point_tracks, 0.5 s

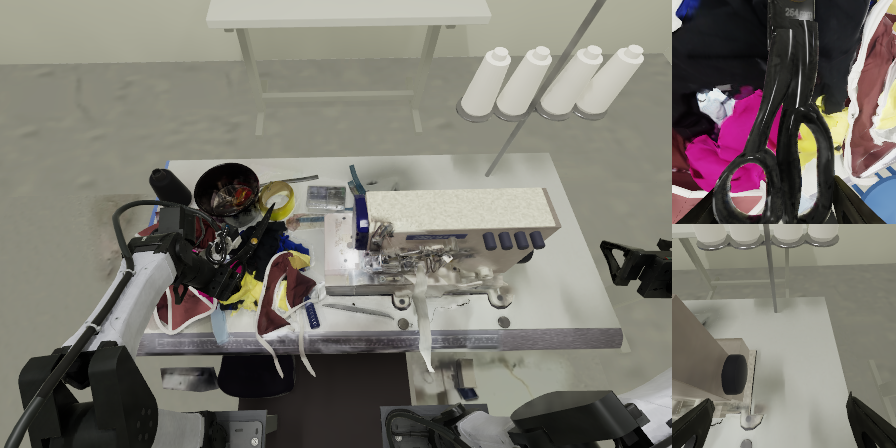R 488 37 552, -2 -48 87, 100 0 2, 92. L -254 130 767, 19 34 92, 89 33 -31, 71. Camera 816, 0 -47 -88
0: (709.1, 296.7, 0.447)
1: (603.0, 247.0, 0.551)
2: (670.7, 247.1, 0.553)
10: (192.9, 270.4, 0.656)
11: (239.9, 289.4, 0.753)
12: (208.0, 274.1, 0.781)

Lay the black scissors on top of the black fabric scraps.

0: (709.1, 296.7, 0.447)
1: (603.1, 246.9, 0.550)
2: (670.8, 247.0, 0.553)
10: (194.4, 272.3, 0.664)
11: (233.2, 287.1, 0.767)
12: (216.0, 278.7, 0.782)
